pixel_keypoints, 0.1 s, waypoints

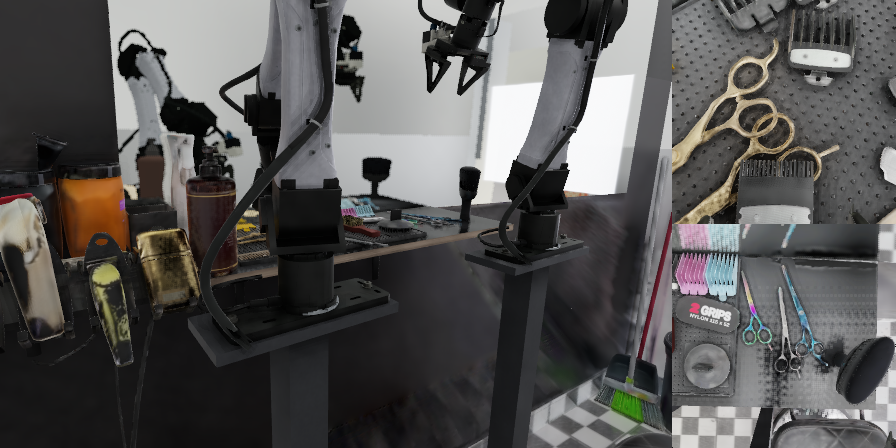R 241 -297 911, -25 79 56, 83 -12 54, 92. L -92 -17 786, 0 60 80, 100 5 -3, 57. Camera 220, 1 -98 -22

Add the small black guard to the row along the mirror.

R633210500 L442433509471501504429498506
